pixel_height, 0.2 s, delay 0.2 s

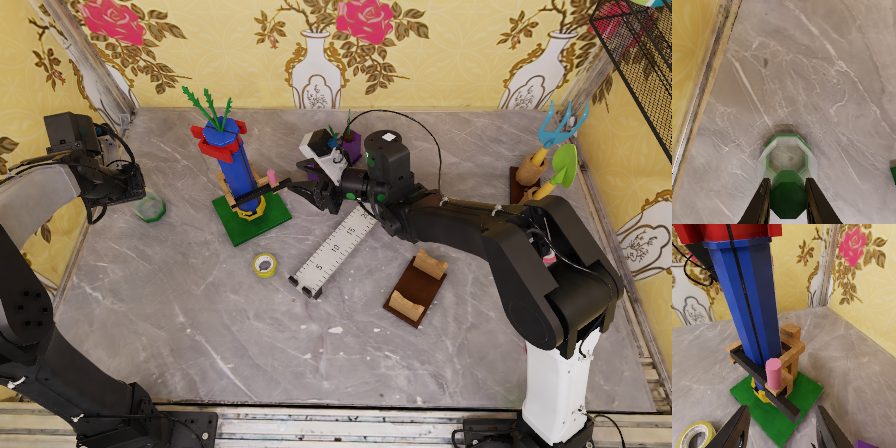R -82 562 415, -93 21 31, 32 0 95, 44. L -433 630 439, -13 86 49, 97 1 24, 24. Camera 726, -2 87 49, 100 2 0

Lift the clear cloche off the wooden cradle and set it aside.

R297178166500499500501 L132189096501500500497
